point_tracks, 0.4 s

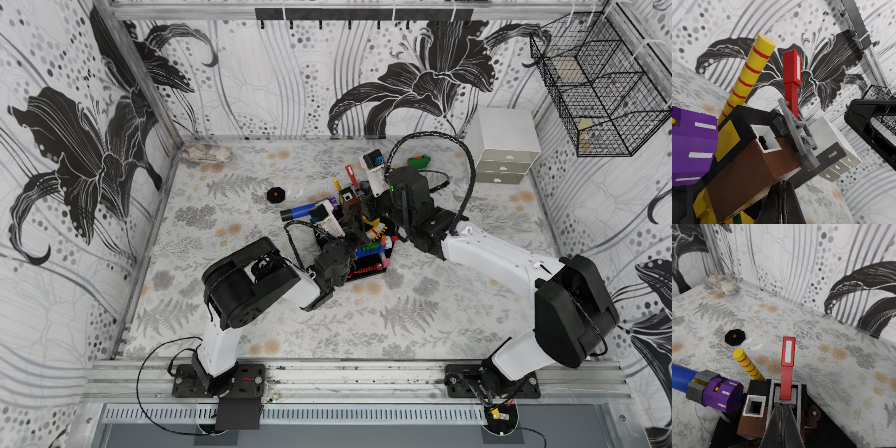R 66 -87 846, -49 -44 76, 84 -48 26, 3. L 52 -32 897, 32 -82 48, 66 -17 -73, 0. Camera 903, -1 -52 -86
0: (396.2, 207.1, 0.755)
1: (360.6, 188.5, 0.843)
2: (368.6, 184.1, 0.849)
10: (341.9, 252.9, 0.840)
11: (359.9, 210.3, 0.890)
12: (354.2, 212.0, 0.905)

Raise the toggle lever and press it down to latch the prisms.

0: (395.4, 205.0, 0.755)
1: (359.7, 185.1, 0.840)
2: (367.8, 180.8, 0.846)
